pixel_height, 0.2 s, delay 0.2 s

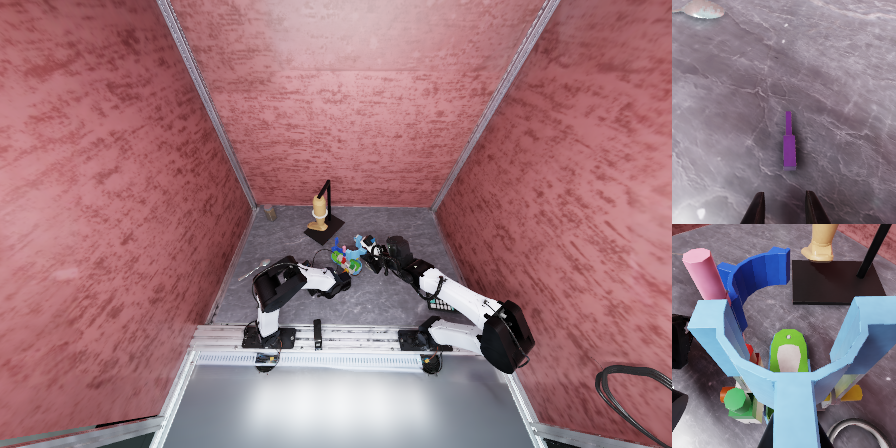R 126 695 410, -66 55 51, 60 -4 80, 14. L -118 838 375, -55 61 57, 72 1 69, 24. Camera 873, 1 77 64, 100 -1 0

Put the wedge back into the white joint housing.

R364256178500500500486 L307275025499500497501
